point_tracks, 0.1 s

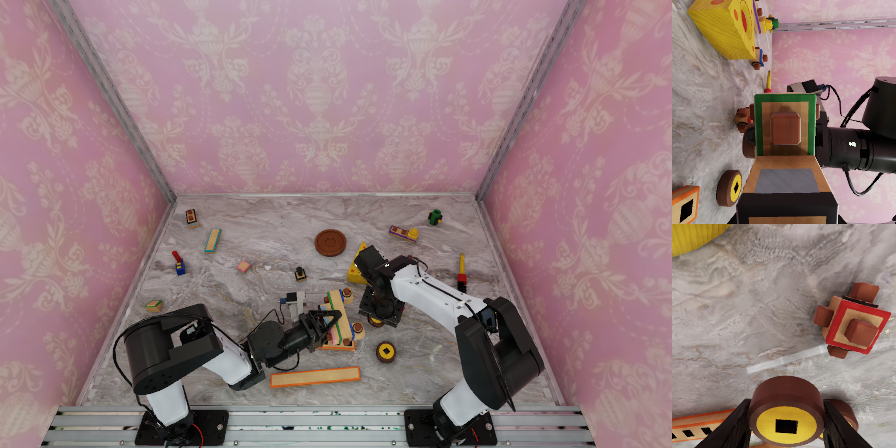R 110 246 851, -4 59 81, 93 32 -19, 51. L 0 234 798, 85 -34 39, 8 -65 -75, 31. Camera 872, -1 -64 -77
0: (384.7, 298.2, 0.754)
1: (364.9, 311.5, 0.858)
2: (390.4, 321.3, 0.844)
10: (292.4, 341.4, 0.751)
11: (336.9, 313.4, 0.779)
12: (335.2, 322.3, 0.817)

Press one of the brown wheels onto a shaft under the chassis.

0: (390.5, 294.4, 0.707)
1: (366.5, 303.1, 0.814)
2: (389.3, 312.1, 0.810)
10: (292.4, 341.4, 0.751)
11: (336.7, 314.3, 0.783)
12: (335.4, 321.4, 0.813)
